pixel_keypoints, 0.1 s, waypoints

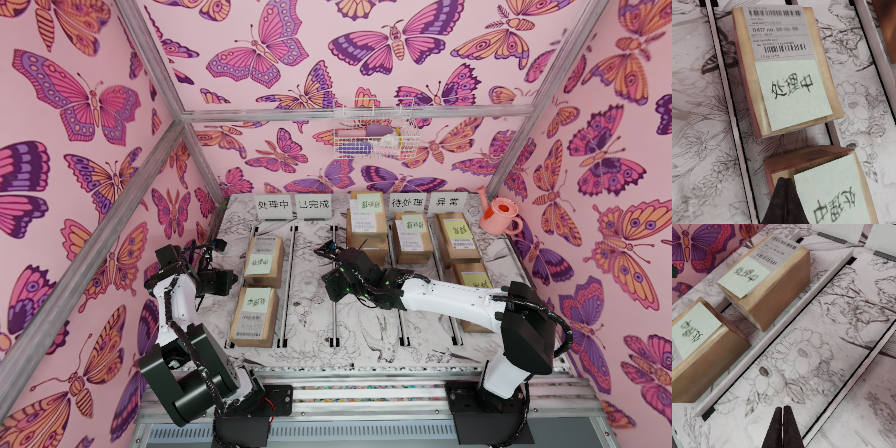R -30 153 794, -63 5 78, 70 -41 59, 0. L -297 158 822, 36 7 93, 93 4 -36, 0. Camera 887, -1 -62 -78

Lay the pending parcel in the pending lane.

R540569487506565488511560488 L376568503410563503404562503
